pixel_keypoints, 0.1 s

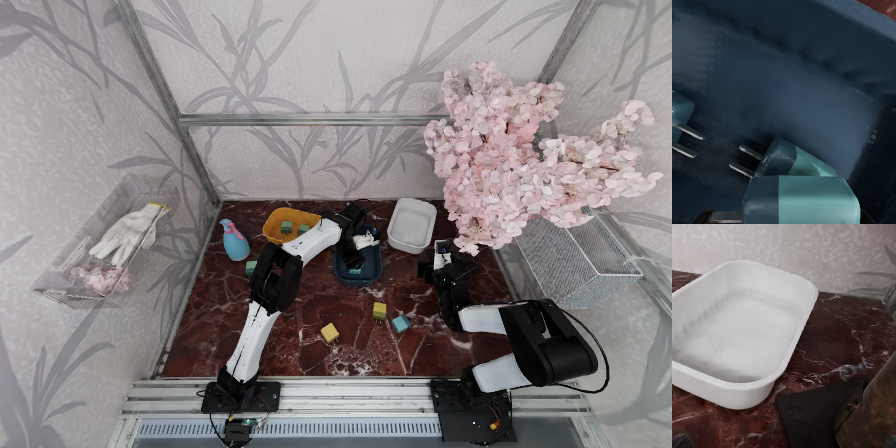R 331 108 900, 11 -55 83, 98 -8 -18, 93. L 62 123 960, 28 52 81, 40 70 -59, 62. Camera 879, 0 -64 -77

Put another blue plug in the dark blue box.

R608589500 L508530506521564510513542502
